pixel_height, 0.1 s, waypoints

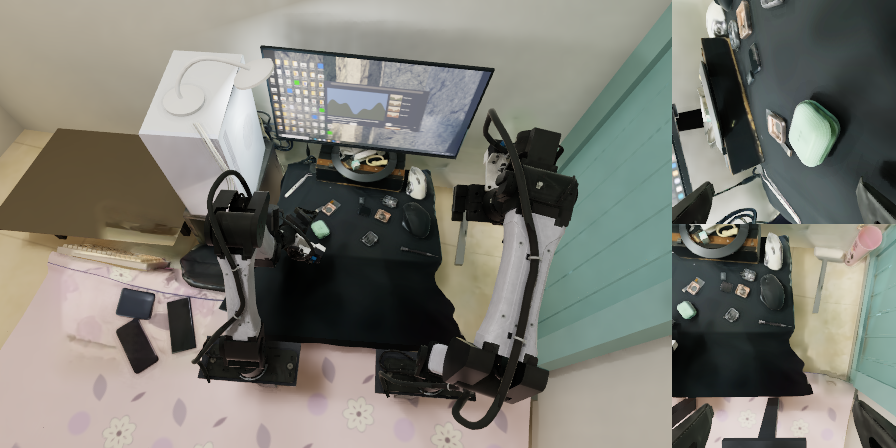R 286 637 385, 4 89 45, 100 0 -8, 92. L -69 994 537, 57 57 59, -38 82 -42, 92. Camera 1062, 1 88 48, 100 -1 0

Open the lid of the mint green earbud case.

R480209425 L310226069502504499500
